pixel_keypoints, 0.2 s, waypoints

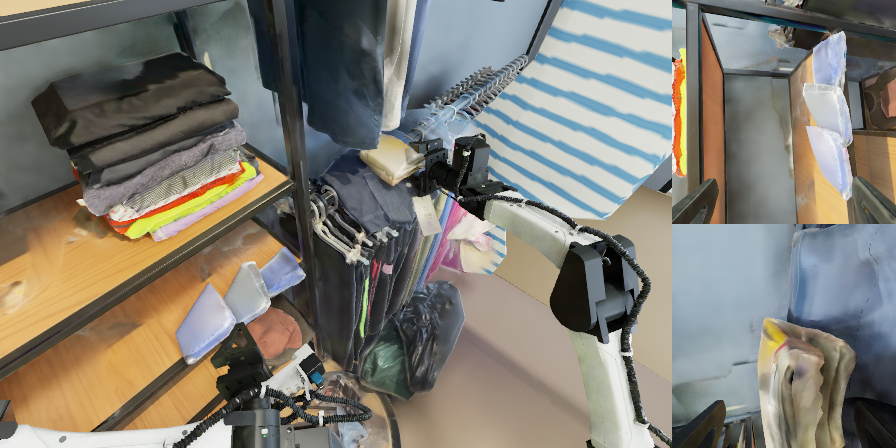R 205 -166 819, -46 -45 76, 14 82 56, 93. L -146 210 528, -23 -51 83, 19 81 55, 94. Camera 727, 0 -66 -75

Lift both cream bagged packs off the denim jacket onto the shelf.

R605431496572376492572439499 L415791500426712502402650497
